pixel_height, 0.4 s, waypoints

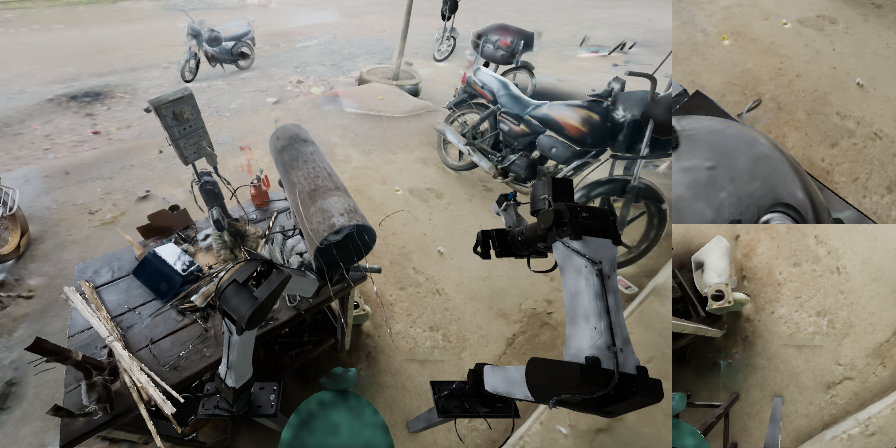R 389 548 395, -3 90 44, 100 2 3, 95. L 12 796 551, 31 52 79, 94 -2 -35, 40. Camera 850, -1 75 66, 100 2 0

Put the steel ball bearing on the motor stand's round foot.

R496249303 L343255065516494497501
